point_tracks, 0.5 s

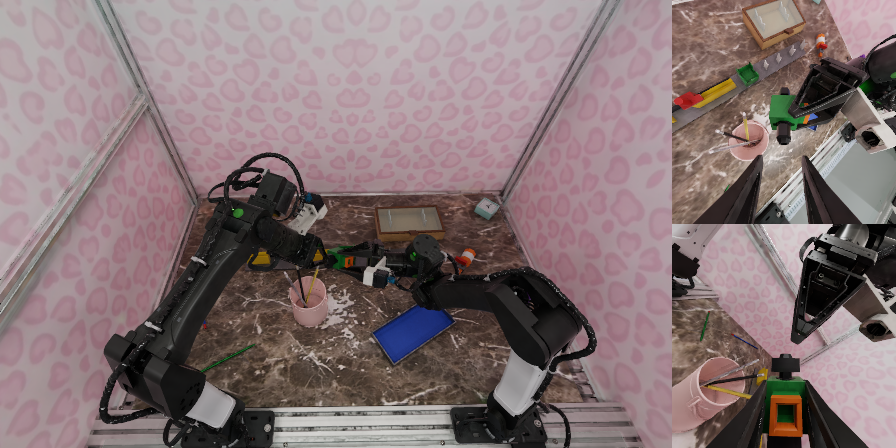R 17 86 765, -100 -7 -4, 8 -97 -22, 38. L -45 71 718, 53 35 77, 77 19 -61, 42. Camera 883, -1 -63 -77
0: (394.3, 264.2, 0.770)
1: (342.4, 272.6, 0.771)
2: (344.5, 249.0, 0.759)
10: (279.2, 239.1, 0.625)
11: (326.2, 260.0, 0.699)
12: (305.6, 252.9, 0.737)

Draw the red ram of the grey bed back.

0: (375.0, 238.5, 0.849)
1: (331.3, 249.0, 0.882)
2: (331.1, 232.9, 0.889)
10: (271.7, 227.2, 0.699)
11: (299.7, 242.3, 0.807)
12: (275.5, 241.4, 0.817)
